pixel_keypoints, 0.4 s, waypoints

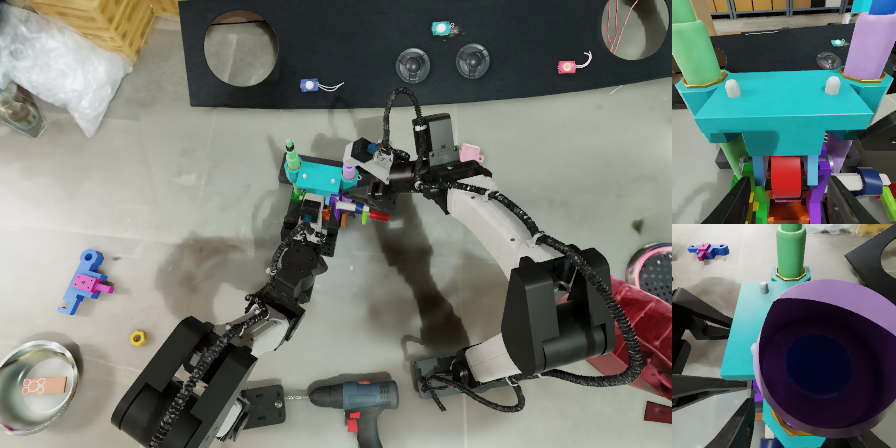R 31 -82 739, -84 1 54, 20 -92 33, 53. L -36 -35 753, 19 -84 51, 98 20 -4, 55. Camera 829, 0 -31 -95

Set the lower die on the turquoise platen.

R595425459530462456536406460 L463577462498496456457484458
